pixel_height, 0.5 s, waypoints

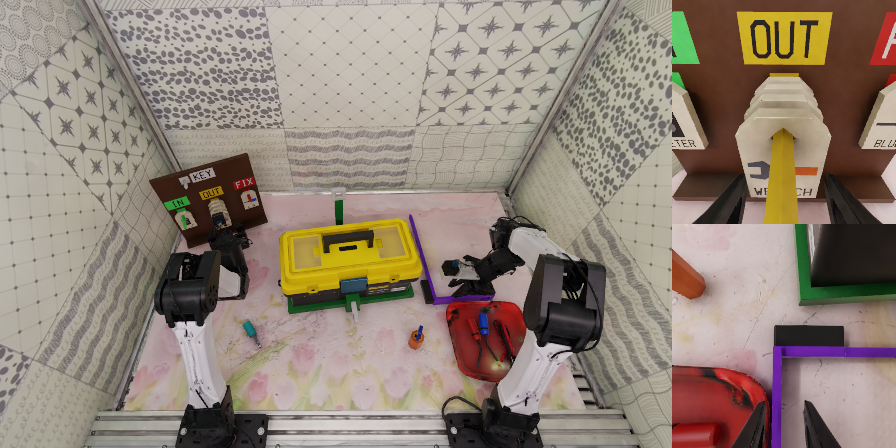R 307 830 428, -54 84 -6, -8 2 100, 28. L -358 801 633, -40 11 91, 91 0 41, 57. Camera 895, -2 78 62, 100 2 0

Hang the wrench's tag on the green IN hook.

R455289065500500500499 L225226094500501500443
